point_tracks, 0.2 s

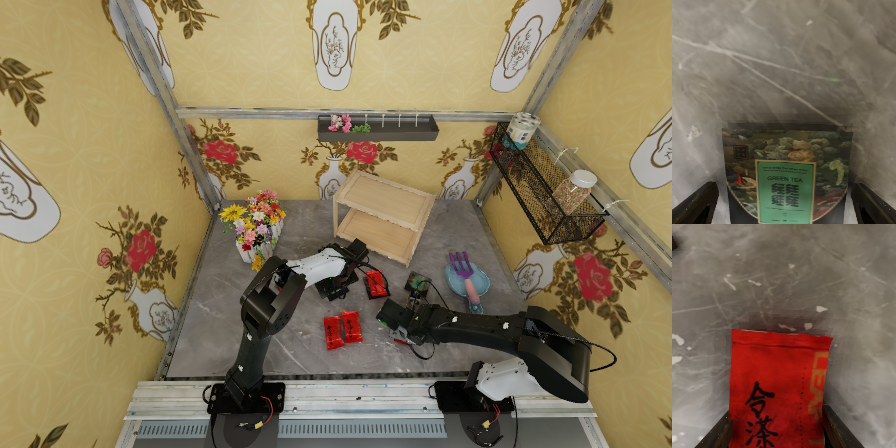R 215 327 859, 10 32 94, 96 21 -17, 50. L -8 211 952, -13 45 88, 87 -37 32, 91. Camera 883, 0 -64 -77
0: (411.0, 330.4, 0.746)
1: (393.7, 325.6, 0.865)
2: (416.3, 331.9, 0.853)
10: (338.7, 275.1, 0.846)
11: (347.5, 278.1, 0.969)
12: (319.6, 292.2, 0.934)

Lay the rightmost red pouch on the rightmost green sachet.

0: (415.2, 322.4, 0.736)
1: (399.2, 319.3, 0.854)
2: (417.9, 324.3, 0.844)
10: (338.5, 274.8, 0.838)
11: (347.1, 277.7, 0.962)
12: (319.0, 292.0, 0.926)
